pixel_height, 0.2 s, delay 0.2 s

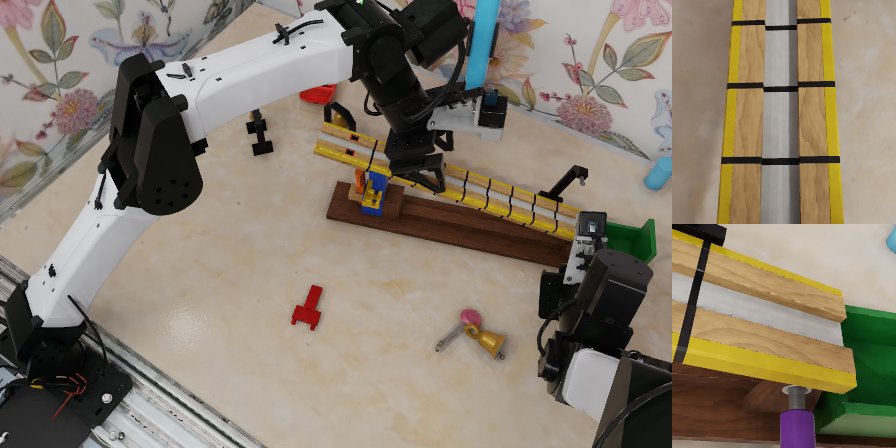R 331 662 362, 35 51 79, 94 -25 -25, 13. L 138 575 478, 51 85 -11, -26 3 -97, 72. Camera 714, -1 83 55, 100 1 0

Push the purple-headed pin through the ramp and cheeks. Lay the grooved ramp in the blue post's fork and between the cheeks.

R581264053500500501487 L439172122497500504501
